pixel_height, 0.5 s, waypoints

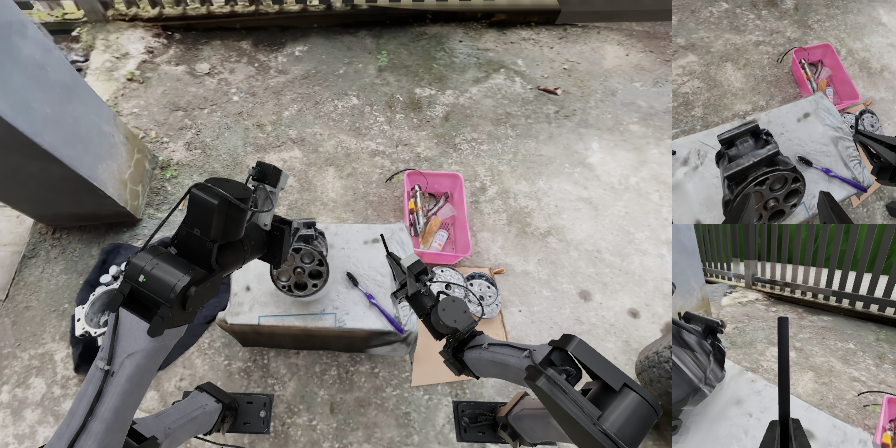R 113 707 268, -52 4 86, 85 -7 52, 7. L -94 513 259, 41 68 61, 89 -16 -42, 40. Camera 1106, -2 89 45, 100 2 0

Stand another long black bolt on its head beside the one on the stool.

R357244529536481514493 L328230617495522494501
